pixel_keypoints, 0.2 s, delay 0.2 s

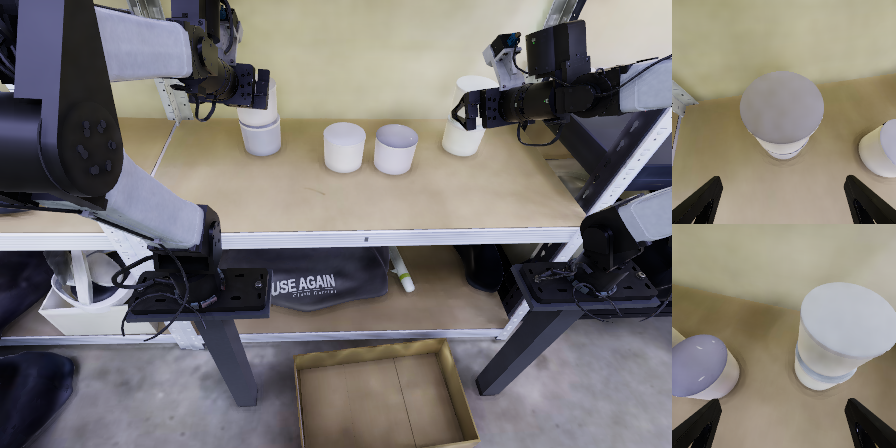R 278 -225 698, -30 -20 93, 94 -21 25, 93. L -180 -245 665, 8 -15 99, 99 11 -6, 94. Camera 970, 3 -69 -72

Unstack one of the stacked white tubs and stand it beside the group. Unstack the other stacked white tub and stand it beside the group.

R707297480631320490684311485 L379282500436310500375303500
